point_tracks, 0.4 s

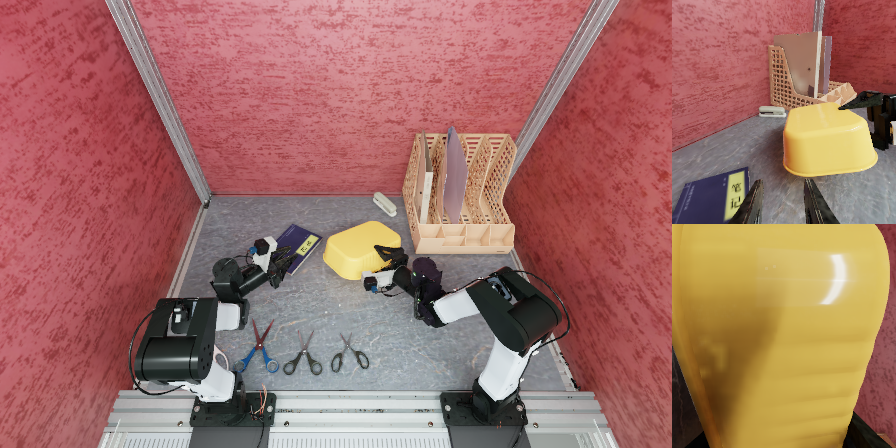R 122 99 922, -61 -46 64, 7 -84 -54, 65. L -125 80 845, 76 -49 43, 65 58 -48, 31. Camera 892, 1 -63 -78
0: (407.1, 280.1, 0.845)
1: (374.6, 267.8, 0.944)
2: (378.7, 245.6, 0.899)
10: (252.3, 278.0, 0.794)
11: (295.9, 259.1, 0.833)
12: (285.1, 247.4, 0.857)

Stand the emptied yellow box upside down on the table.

0: (404.4, 289.5, 0.884)
1: (377.0, 272.1, 0.985)
2: (376.8, 257.4, 0.939)
10: (252.3, 278.1, 0.794)
11: (296.1, 259.5, 0.833)
12: (285.0, 247.5, 0.858)
